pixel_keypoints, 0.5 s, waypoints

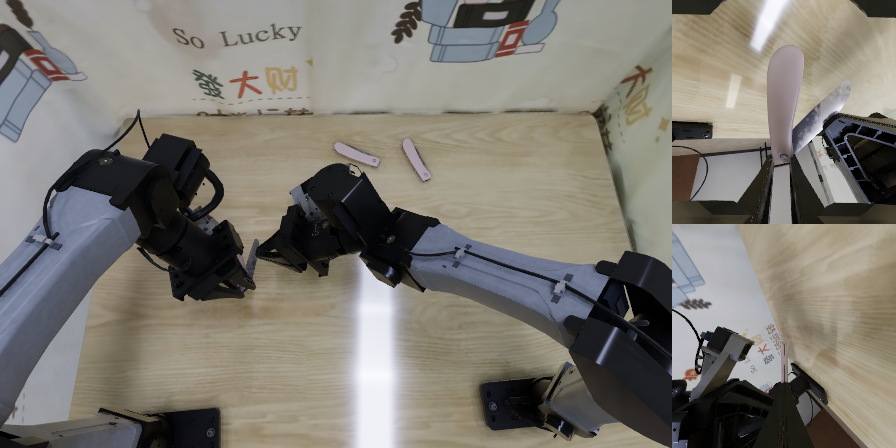R -110 42 602, -87 20 44, 48 53 70, 1. L -132 90 569, 47 54 70, 79 -62 -4, 18. Camera 705, 0 -30 -95

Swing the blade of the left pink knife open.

R497529487426537501432545495 L347531501415585504401600503
